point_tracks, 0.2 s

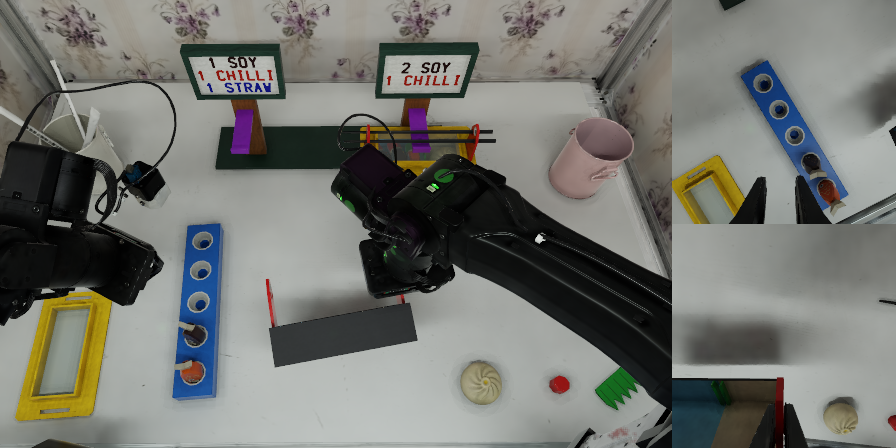R 82 73 623, 0 36 93, 98 -17 6, 4. L -241 49 589, 19 11 98, 90 38 -22, 20. Camera 717, 0 -49 -87
0: (410.3, 251.0, 0.511)
1: (388.6, 280.1, 0.622)
2: (405.9, 277.0, 0.624)
10: (77.3, 259.2, 0.472)
11: (159.6, 268.5, 0.585)
12: (134.4, 256.1, 0.593)

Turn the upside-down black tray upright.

0: (408.3, 260.2, 0.500)
1: (387.7, 254.3, 0.620)
2: (402.6, 252.9, 0.620)
10: (77.5, 259.4, 0.472)
11: (160.0, 268.6, 0.585)
12: (134.3, 256.0, 0.593)
